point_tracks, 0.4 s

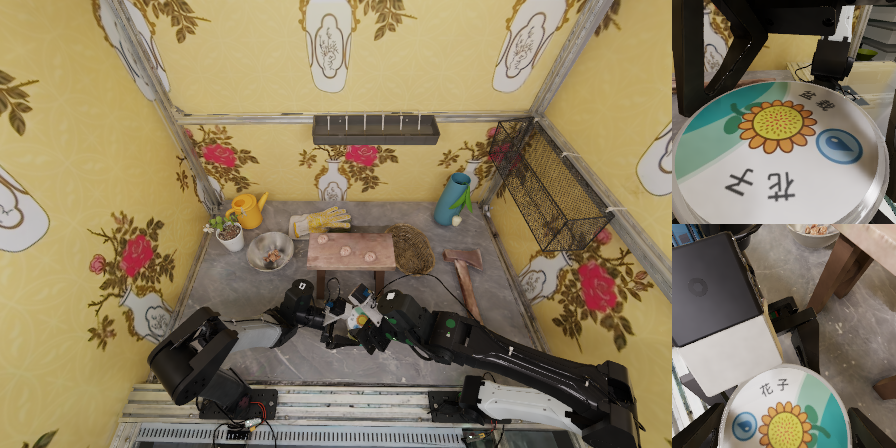R 68 244 707, -58 15 80, 60 -59 54, 80. L 57 282 753, 96 26 3, -18 74 -64, 72. Camera 890, -2 -63 -77
0: (398.5, 326.7, 0.611)
1: (351.5, 335.8, 0.680)
2: (372.8, 305.3, 0.735)
10: (314.2, 317.1, 0.749)
11: (354.7, 345.6, 0.723)
12: (359.2, 312.2, 0.782)

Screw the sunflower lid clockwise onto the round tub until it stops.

0: (393.1, 331.4, 0.607)
1: (352.0, 324.5, 0.702)
2: (379.3, 305.8, 0.734)
10: (314.2, 316.7, 0.749)
11: (355.3, 342.4, 0.728)
12: (358.7, 313.0, 0.781)
